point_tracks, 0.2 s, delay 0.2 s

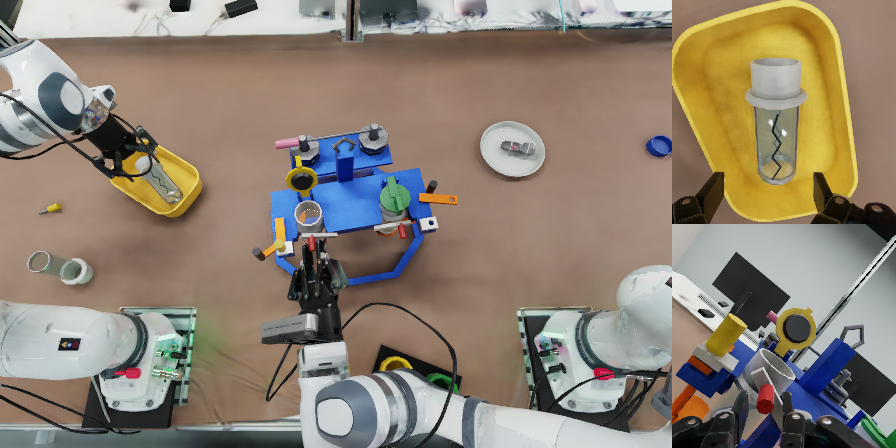R -40 48 676, -10 -93 36, 76 -31 -58, 29. L -498 -142 922, 18 48 86, 73 -65 21, 72. Camera 934, -2 -33 -94
0: (320.4, 313.3, 0.633)
1: (306.0, 252.6, 0.690)
2: (324.4, 245.8, 0.662)
10: (111.7, 137.7, 0.820)
11: (159.8, 158.8, 0.932)
12: (130.1, 180.6, 0.912)

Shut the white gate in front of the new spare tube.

0: (315.5, 313.6, 0.645)
1: (301.1, 253.9, 0.702)
2: (319.1, 247.2, 0.673)
10: (111.7, 137.6, 0.820)
11: (159.7, 158.9, 0.932)
12: (130.1, 180.6, 0.912)
